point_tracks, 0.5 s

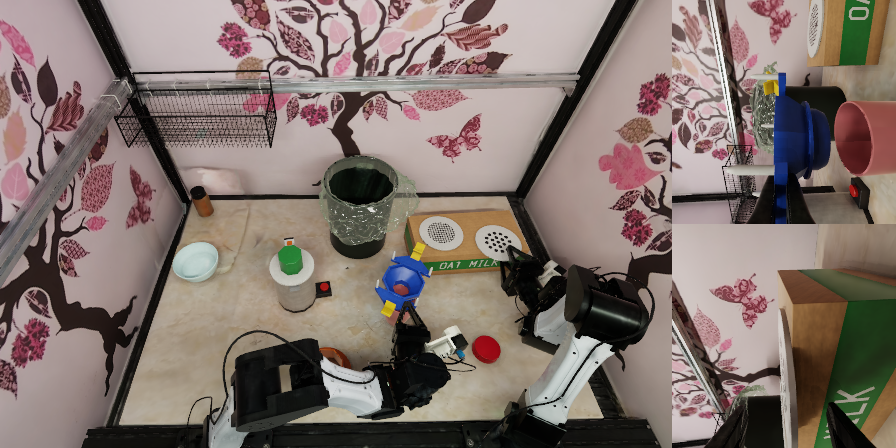R 465 89 967, -17 -69 70, 1 71 70, 54. L 158 185 790, 7 -74 67, -2 67 75, 8. Camera 905, -1 -65 -76
0: (532.6, 293.8, 0.883)
1: (512.5, 247.9, 0.941)
2: (503.5, 265.6, 0.993)
10: (411.2, 362.3, 0.710)
11: (406.5, 311.1, 0.801)
12: (408.7, 304.8, 0.780)

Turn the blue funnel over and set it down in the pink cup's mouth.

0: (532.7, 293.8, 0.883)
1: (512.5, 248.0, 0.941)
2: (503.6, 265.6, 0.993)
10: (414.0, 365.6, 0.715)
11: (407.5, 312.7, 0.801)
12: (409.0, 308.5, 0.786)
